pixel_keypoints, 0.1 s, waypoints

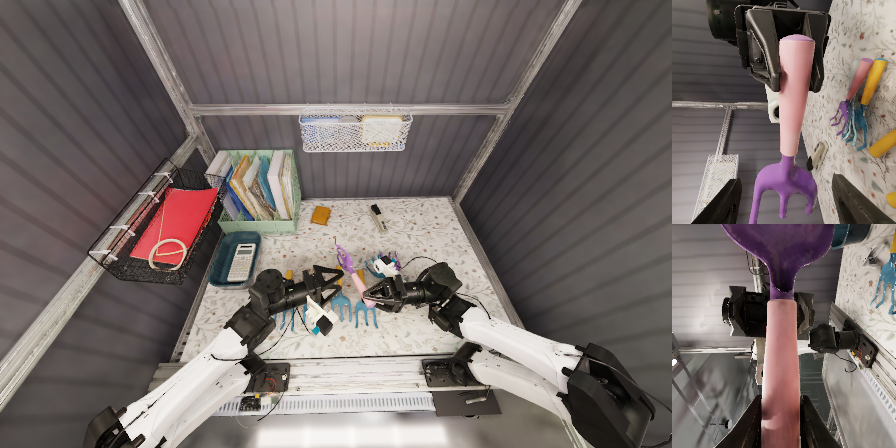R 83 194 565, -100 8 -5, 1 67 74, 24. L 4 157 582, 92 -21 32, -7 74 67, 67. Camera 796, -1 -63 -78

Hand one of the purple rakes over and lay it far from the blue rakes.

R576600484532603488530609464 L457610490500599487503578455
